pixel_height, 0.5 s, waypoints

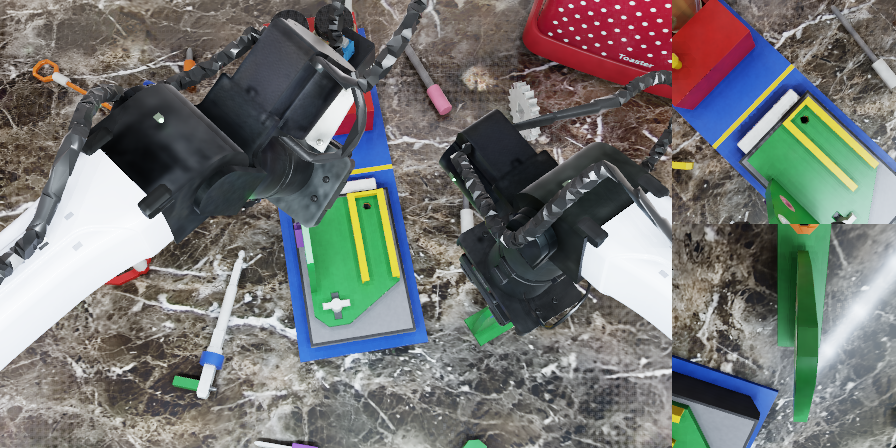R 151 728 206, -4 100 2, 51 4 -86, 23. L -21 632 301, 31 87 40, 79 0 -61, 33. Camera 853, -1 93 36, 100 1 0

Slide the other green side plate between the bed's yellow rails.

R501299118499501495499 L316163222500500500501
